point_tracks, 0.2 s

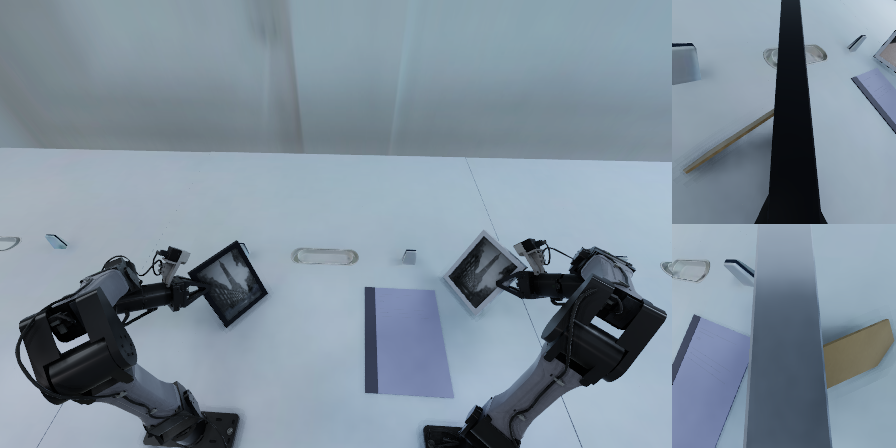R 449 159 808, -56 11 82, 83 8 55, 14. L -348 167 796, 74 -4 67, 67 12 -73, 14. Camera 828, -1 -68 -73
0: (554.5, 285.6, 0.709)
1: (499.6, 283.3, 0.799)
2: (506.1, 282.9, 0.817)
10: (152.7, 295.9, 0.715)
11: (207.0, 288.7, 0.784)
12: (202.5, 285.2, 0.809)

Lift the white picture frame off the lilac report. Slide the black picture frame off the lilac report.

0: (556.2, 286.3, 0.718)
1: (503.8, 281.3, 0.815)
2: (507.8, 280.9, 0.826)
10: (151.8, 296.9, 0.718)
11: (204.9, 288.1, 0.793)
12: (202.2, 285.9, 0.807)
